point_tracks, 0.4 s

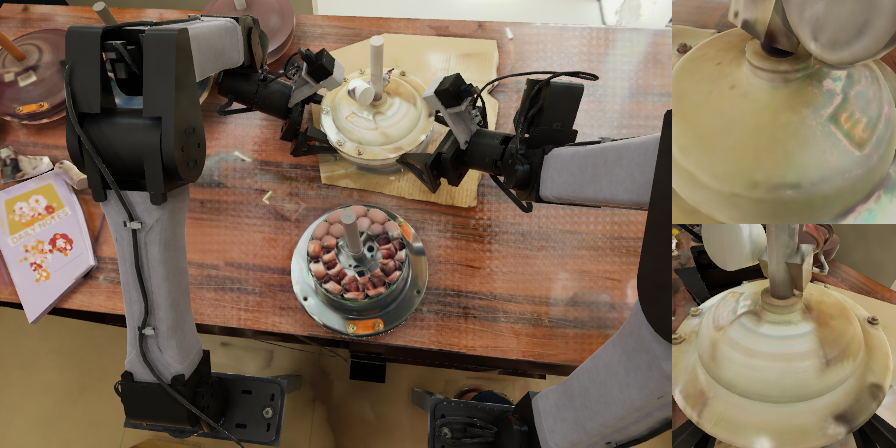R 128 -137 597, -72 -33 61, 57 -77 27, 92. L 6 -166 641, 90 27 34, -11 90 -42, 92. Camera 575, -5 -35 -94
0: (493.3, 152.4, 0.524)
1: (399.1, 162.5, 0.582)
2: (436.4, 110.9, 0.612)
10: (270.7, 96.6, 0.600)
11: (336.2, 151.7, 0.617)
12: (343.2, 98.5, 0.664)

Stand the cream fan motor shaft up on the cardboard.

0: (484.7, 144.0, 0.539)
1: (397.0, 156.5, 0.610)
2: (434.1, 102.5, 0.627)
10: (278.3, 94.2, 0.590)
11: (343.3, 151.6, 0.610)
12: (351.9, 96.1, 0.653)
